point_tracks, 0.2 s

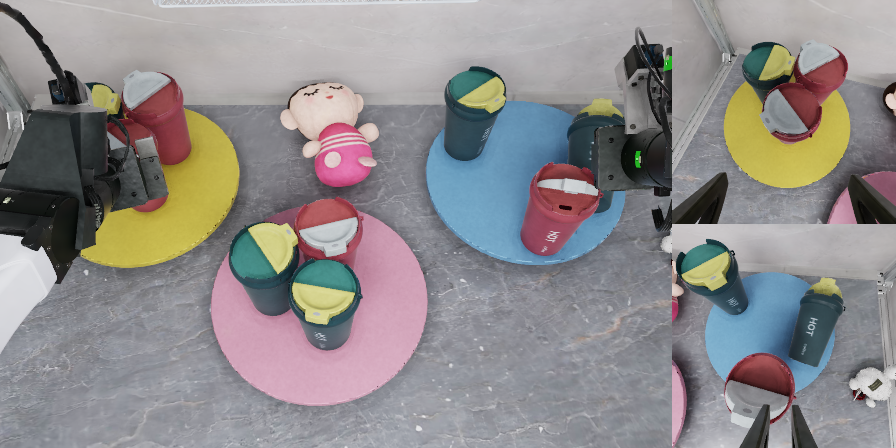R 320 -79 756, -1 -12 99, 100 -5 0, 17. L -274 -65 780, -17 -28 95, 97 -24 10, 93. Camera 866, -2 -51 -86
0: (664.4, 157.8, 0.637)
1: (595.8, 156.5, 0.756)
2: (627.3, 155.0, 0.756)
10: (87.9, 192.7, 0.666)
11: (154.4, 158.7, 0.785)
12: (59.7, 180.1, 0.774)

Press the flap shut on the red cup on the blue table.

0: (645.6, 150.7, 0.646)
1: (582.0, 152.8, 0.765)
2: (612.6, 151.5, 0.765)
10: (87.9, 192.8, 0.666)
11: (154.5, 159.0, 0.785)
12: (59.6, 180.4, 0.774)
